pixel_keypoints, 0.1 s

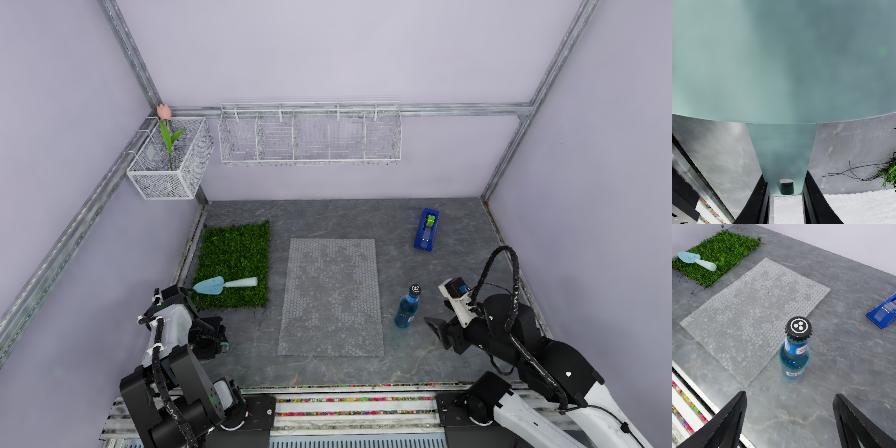R 237 206 694, -48 -11 87, 80 -45 39, 69. L -309 333 819, 20 58 79, -3 -80 59, 23. Camera 894, 0 -64 -77

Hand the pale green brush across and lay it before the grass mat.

R650665499588648497617613499 L364670495389687482388698497
